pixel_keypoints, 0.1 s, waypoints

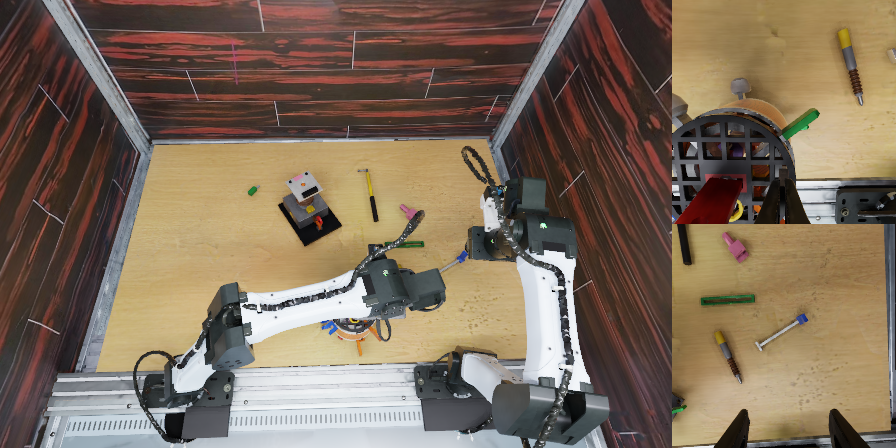R 308 49 794, 0 14 99, 100 3 0, 51. L 82 169 797, 0 22 97, 100 -3 0, 6. Camera 936, 1 -50 -86

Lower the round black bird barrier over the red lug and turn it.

R669527500626533500662535500 L546609510542610509533613507
